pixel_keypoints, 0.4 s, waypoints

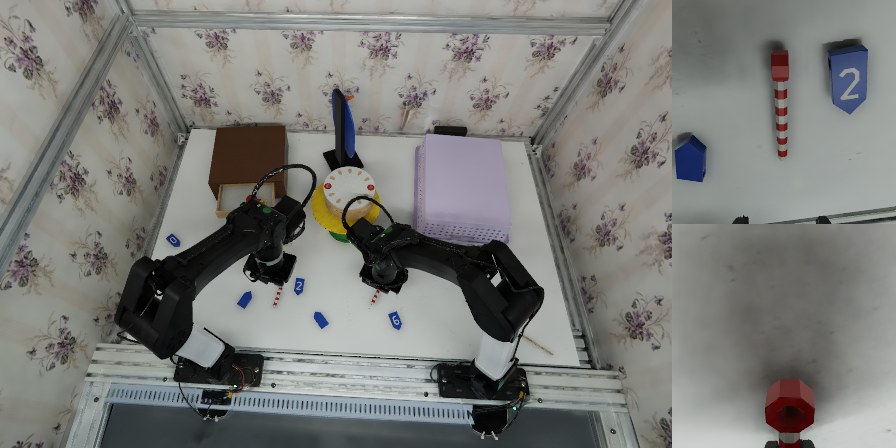R 114 159 979, 1 50 87, 89 39 -24, 8. L -147 136 913, -3 59 80, 96 25 -14, 28. Camera 950, -1 -50 -86

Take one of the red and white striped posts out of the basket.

R549565505541591504548596505 L433545500447588500430582499
